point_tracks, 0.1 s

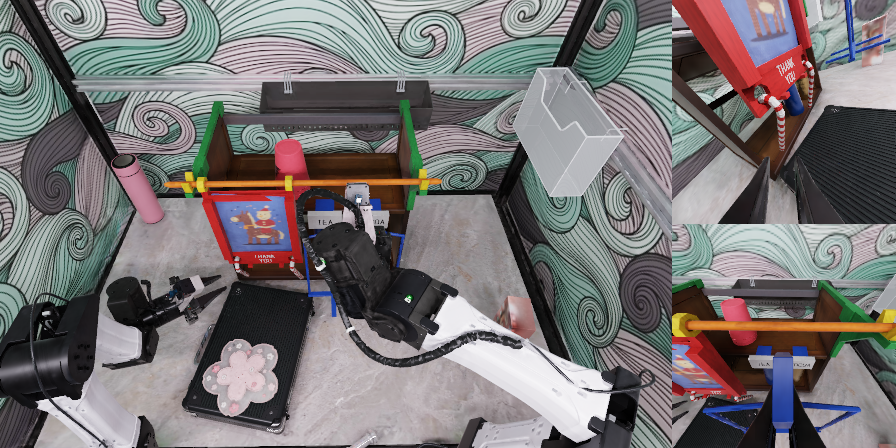R 31 -1 661, -1 -55 84, 100 -2 0, 12. L -264 135 870, 81 -37 45, 50 84 -20, 26. Camera 880, -1 -65 -76
0: (358.7, 268.9, 0.560)
1: (344.9, 223.5, 0.661)
2: (363.9, 223.1, 0.661)
10: (163.4, 310.1, 0.816)
11: (222.3, 293.8, 0.865)
12: (213.2, 275.6, 0.874)

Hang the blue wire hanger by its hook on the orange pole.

0: (362.0, 263.9, 0.557)
1: (353.2, 217.0, 0.656)
2: (365.1, 217.0, 0.655)
10: (163.4, 310.1, 0.816)
11: (222.3, 293.7, 0.866)
12: (213.2, 275.6, 0.875)
